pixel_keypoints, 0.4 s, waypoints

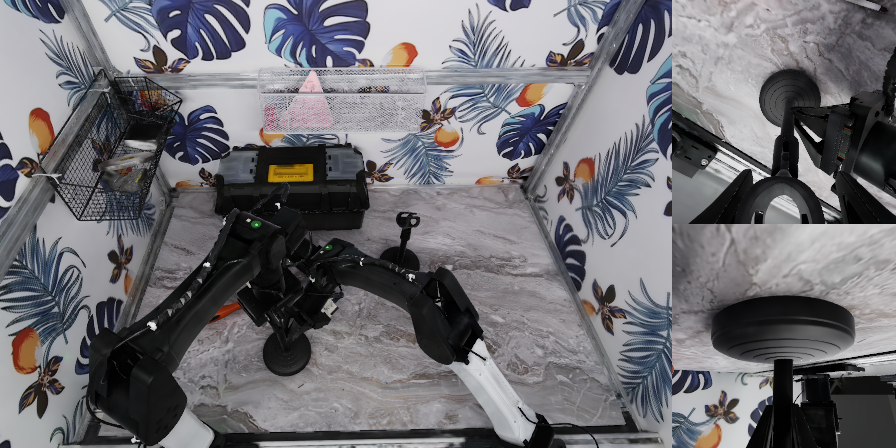R -105 248 853, -52 82 25, 66 57 -49, 14. L -120 172 762, 0 63 78, 74 -52 42, 60. Camera 883, 0 -64 -77

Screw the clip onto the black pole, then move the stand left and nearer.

R480605503452662501457671509 L432584505454617501423650503
